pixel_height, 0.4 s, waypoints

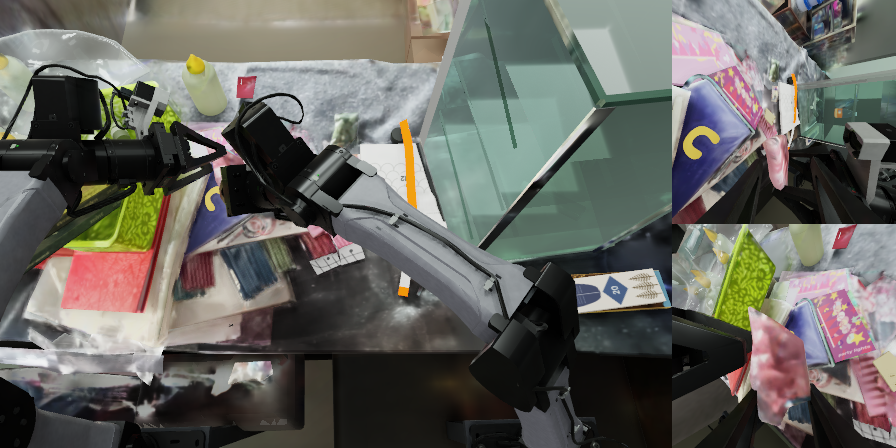R -148 580 300, -57 74 35, 81 46 35, 48. L -190 550 335, 75 55 37, 59 -81 1, 52. Camera 762, 0 92 39, 100 1 0

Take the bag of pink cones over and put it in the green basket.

R232182208504500508457 L213151222506499500501
